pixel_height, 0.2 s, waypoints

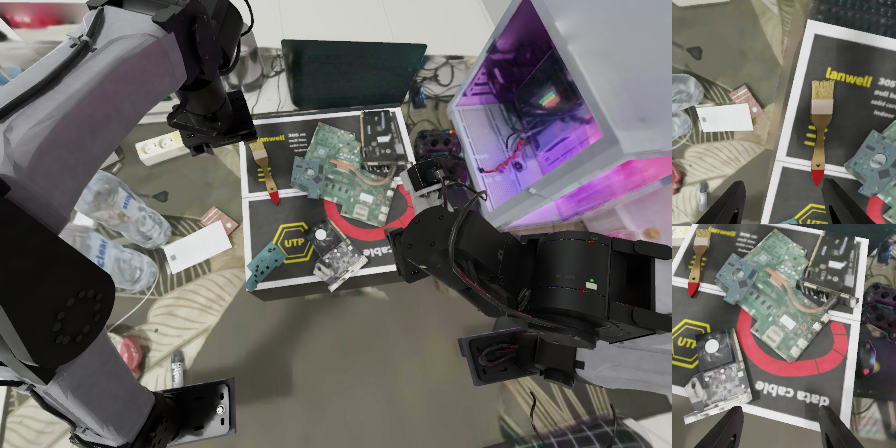R 139 422 151, -22 77 60, 93 -2 36, 55. L -157 448 307, -7 98 17, 93 0 36, 56. Camera 565, 7 94 34, 100 -7 0

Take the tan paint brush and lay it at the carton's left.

R406228143501500500501 L227144117500500500501
